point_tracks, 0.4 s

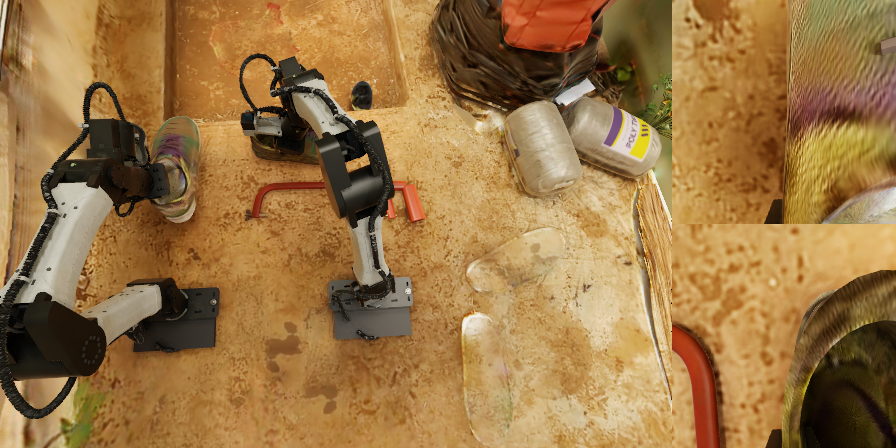R -139 -184 860, -43 33 84, 2 -93 38, 10. L -406 -87 767, -16 -6 99, 97 -18 14, 11. Camera 853, 3 -25 -97
0: (296.9, 122.9, 0.759)
1: (280.2, 155.8, 0.854)
2: (281.2, 145.7, 0.866)
10: (131.7, 181.9, 0.649)
11: (161.9, 183.9, 0.769)
12: (147.4, 186.2, 0.765)

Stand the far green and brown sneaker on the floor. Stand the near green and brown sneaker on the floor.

0: (296.0, 122.3, 0.759)
1: (277.3, 150.8, 0.856)
2: (277.9, 143.8, 0.862)
10: (135.8, 198.6, 0.674)
11: (160.6, 194.2, 0.792)
12: (151.5, 195.7, 0.789)
